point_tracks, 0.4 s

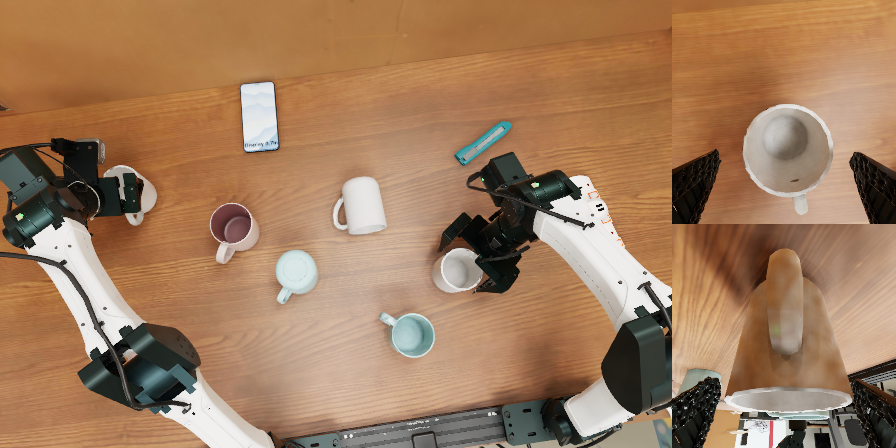R 229 78 858, -36 51 78, 69 71 -15, 94. L -408 -68 861, 0 -30 95, 100 -4 -1, 97. Camera 957, 0 -20 -98
0: (504.6, 234.7, 0.764)
1: (439.7, 244.7, 0.866)
2: (485.5, 290.3, 0.849)
10: (77.3, 203.3, 0.746)
11: (143.6, 185.1, 0.860)
12: (79.5, 187.8, 0.861)

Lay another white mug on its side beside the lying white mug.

0: (502.6, 237.0, 0.771)
1: (438.5, 247.3, 0.873)
2: (484.0, 292.8, 0.855)
10: (77.1, 203.3, 0.744)
11: (143.1, 184.6, 0.858)
12: (78.6, 187.4, 0.858)
